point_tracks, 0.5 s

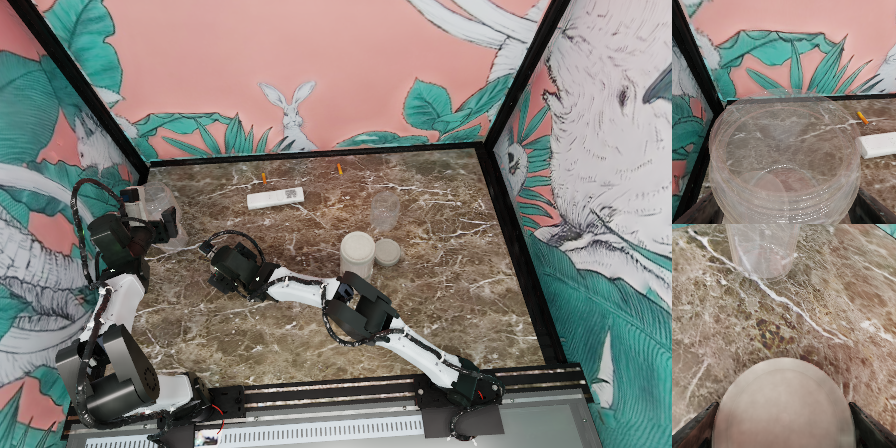R -307 108 1031, -60 -14 79, 56 -78 28, 83. L -449 -31 934, -2 -62 79, 100 -4 -1, 82. Camera 992, -2 -49 -87
0: (241.9, 273.9, 0.936)
1: (212.5, 278.5, 1.017)
2: (236.5, 248.4, 1.046)
10: (136.9, 242.9, 0.839)
11: (176.5, 210.5, 0.933)
12: (135.9, 212.3, 0.934)

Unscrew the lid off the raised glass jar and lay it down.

0: (236.4, 285.2, 0.960)
1: (206.0, 274.6, 1.032)
2: (231.7, 255.7, 1.060)
10: (131.0, 240.3, 0.830)
11: (161.9, 202.3, 0.916)
12: (126.4, 206.6, 0.913)
